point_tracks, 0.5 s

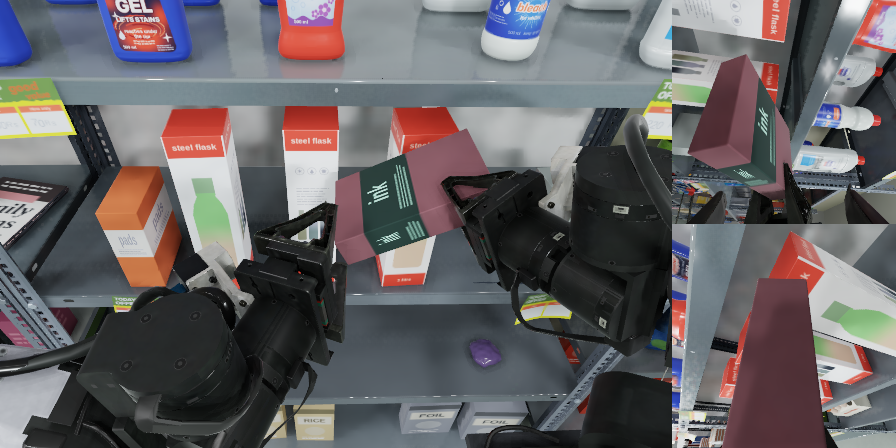R 127 -27 438, -39 -43 81, 44 69 58, 33. L -5 19 387, 40 -65 64, -12 -73 -67, 70. Camera 200, 2 -73 -68
0: (552.5, 254.7, 0.340)
1: (451.4, 178.9, 0.422)
2: (465.5, 215.8, 0.453)
10: (264.0, 357.6, 0.310)
11: (324.0, 208.1, 0.357)
12: (336.8, 277.2, 0.417)

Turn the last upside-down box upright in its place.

0: (550.1, 260.9, 0.330)
1: (453.4, 170.2, 0.403)
2: (451.8, 198.2, 0.426)
10: (277.1, 339.6, 0.309)
11: (334.0, 191.4, 0.356)
12: (345.5, 261.8, 0.416)
